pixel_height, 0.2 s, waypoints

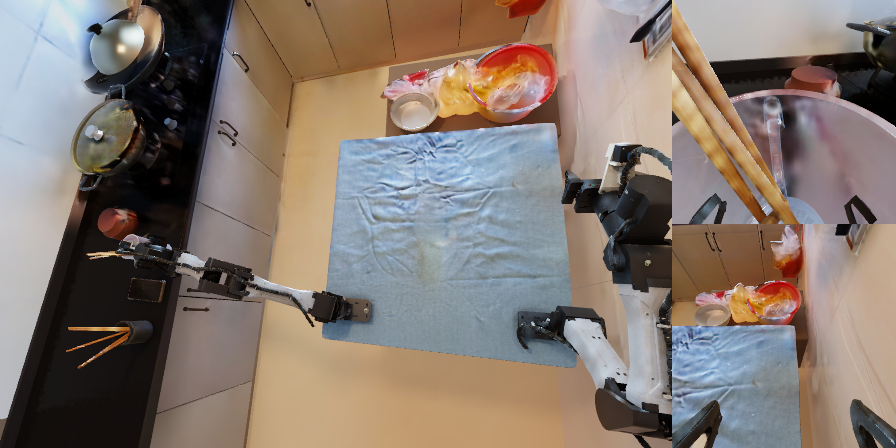R 341 753 288, 7 51 85, 100 0 -9, 92. L -1012 887 236, -94 20 28, 29 0 96, 81. Camera 1060, -28 92 28, 96 29 0

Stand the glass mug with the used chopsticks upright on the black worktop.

R595174307500500500501 L147250149499500498459
